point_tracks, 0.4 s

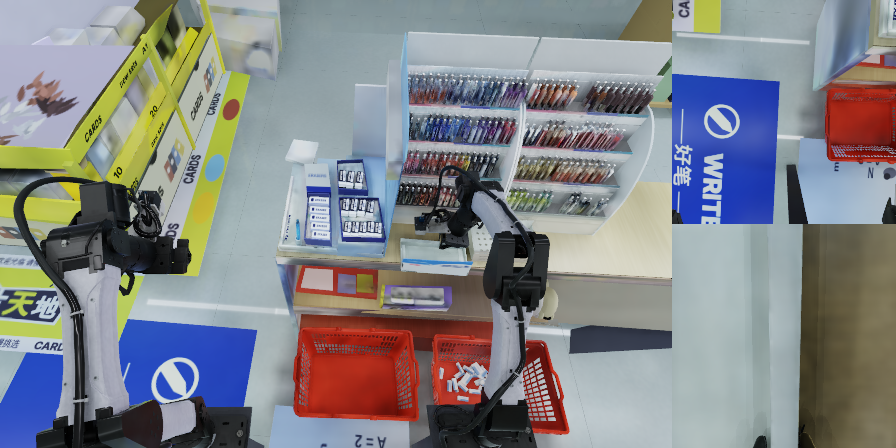R 303 57 1096, -21 52 83, 8 -83 55, 13. L -338 65 751, 1 14 99, 100 1 -1, 92. Camera 955, 0 -56 -83
0: (462.7, 221.8, 0.997)
1: (442.7, 248.9, 1.088)
2: (441.8, 239.1, 1.105)
10: (129.9, 253.5, 0.632)
11: (191.5, 257.8, 0.750)
12: (134.5, 257.2, 0.751)

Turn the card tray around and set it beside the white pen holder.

0: (462.7, 221.8, 0.997)
1: (442.8, 251.1, 1.084)
2: (441.7, 237.0, 1.109)
10: (129.9, 253.4, 0.632)
11: (191.5, 257.7, 0.750)
12: (134.5, 257.1, 0.751)
